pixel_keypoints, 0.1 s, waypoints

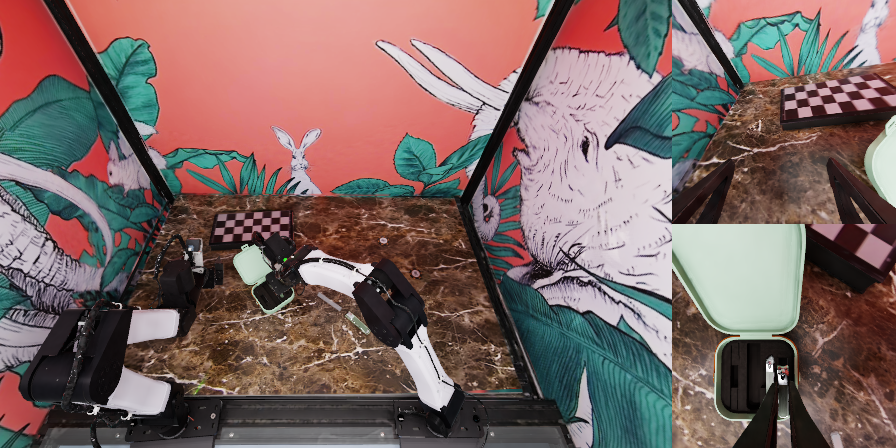R -160 167 915, -32 31 90, 77 -47 44, 10. L -391 104 892, -16 -46 87, 97 7 22, 91. Camera 869, 2 -64 -77

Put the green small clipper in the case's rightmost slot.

R453577507443588510449582505 L356593500
